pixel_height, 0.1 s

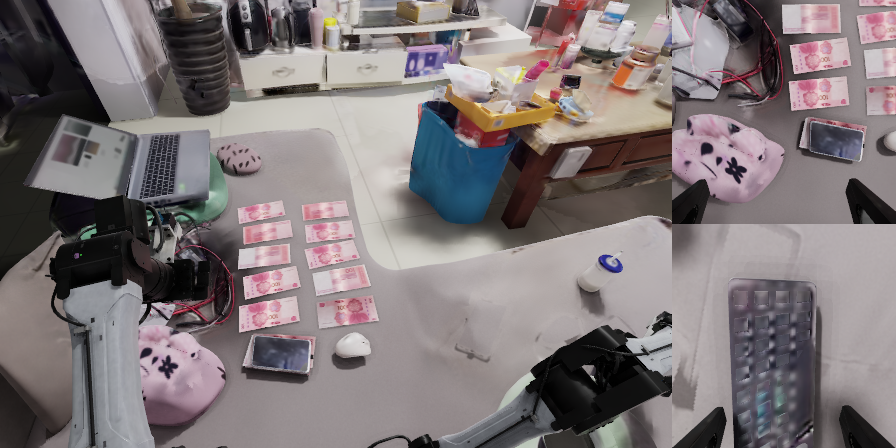R 614 774 315, 21 92 33, 72 9 -69, 76. L -292 532 360, -3 89 45, 100 -1 9, 95. Camera 831, -2 72 70, 100 2 0

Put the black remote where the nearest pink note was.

R618365041499500501501 L182288300
